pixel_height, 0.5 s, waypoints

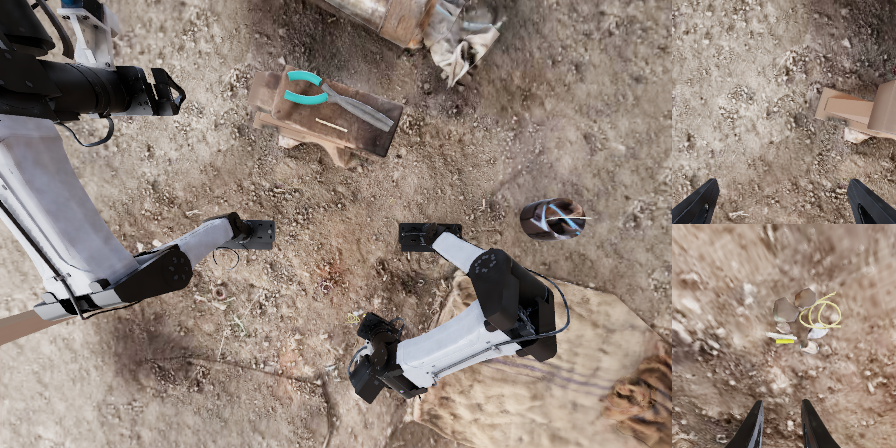R 115 644 -309, 1 100 -9, -87 6 48, 29. L -338 414 231, 0 89 45, 100 0 0, 94. Camera 718, 0 100 -3, 100 0 0

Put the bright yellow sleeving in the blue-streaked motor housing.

R370314007511498497501 L154094304500500500501
